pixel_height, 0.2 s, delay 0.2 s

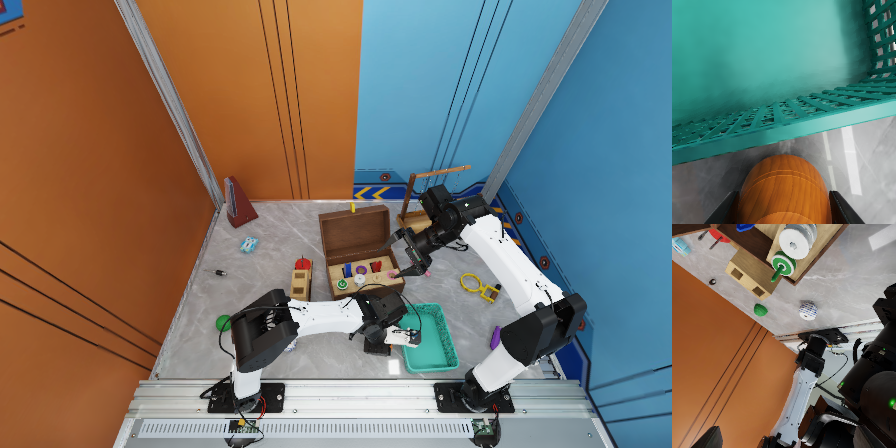R 134 606 387, -74 67 -11, 52 45 -73, 75. L 136 846 256, 35 94 -6, -17 0 -98, 50. Camera 879, -1 76 65, 100 1 0

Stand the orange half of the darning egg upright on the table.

R372260263488503510501 L385344041500501500458
